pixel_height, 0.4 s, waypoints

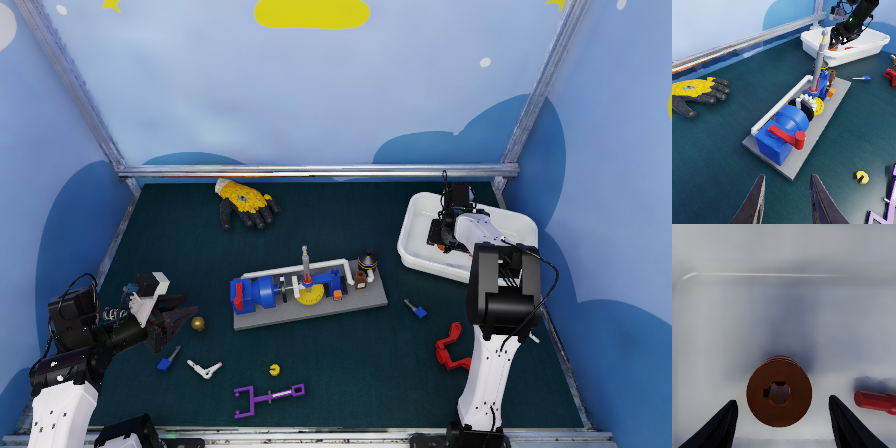R 306 834 628, 16 88 45, 95 -1 -32, 64. L -296 685 355, 65 38 66, 71 1 -71, 33. Camera 883, 0 77 64, 100 0 0

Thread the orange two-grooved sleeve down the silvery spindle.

R448238045503501501501 L186306198500500500501
